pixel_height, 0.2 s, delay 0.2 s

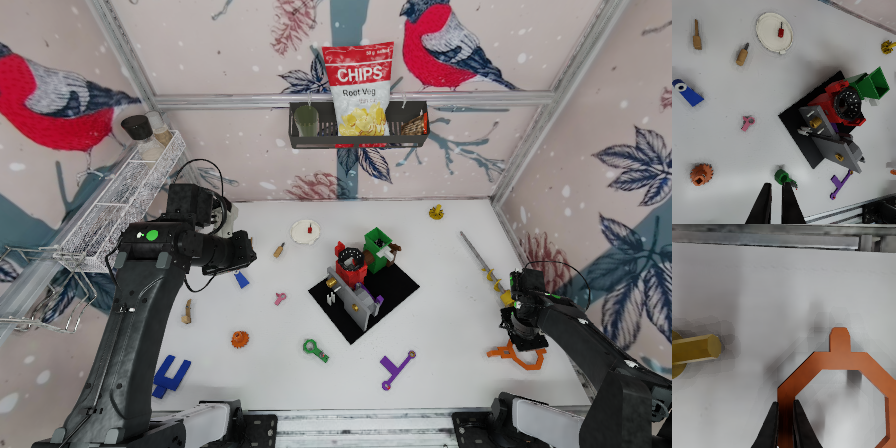R 478 753 252, 38 92 8, 7 5 -100, 11. L -194 509 342, 29 84 47, 93 -36 6, 7. Camera 798, -1 76 65, 100 1 0

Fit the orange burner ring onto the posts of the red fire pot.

R505330070507465491489 L278258266480490460511
